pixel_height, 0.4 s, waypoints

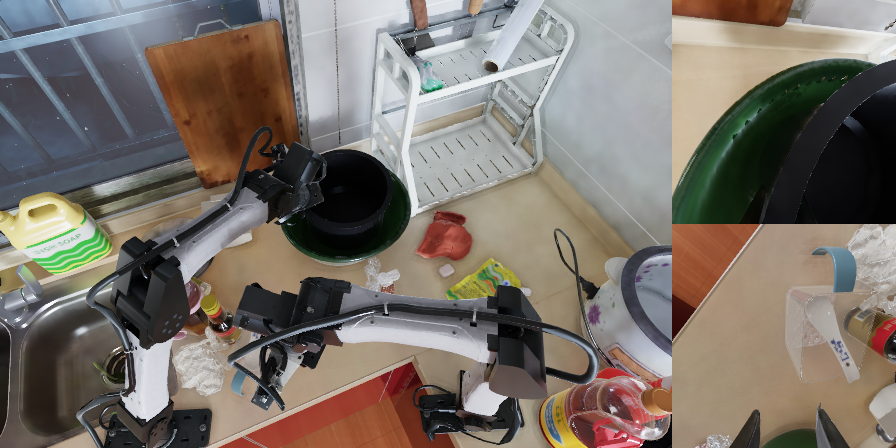R -95 718 215, -26 96 13, -87 -29 39, 33. L -85 723 562, 9 77 63, 92 -30 23, 14. Camera 875, -1 83 55, 100 1 0

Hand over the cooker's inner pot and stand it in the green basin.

R289345157500500500499 L303205125495498502486
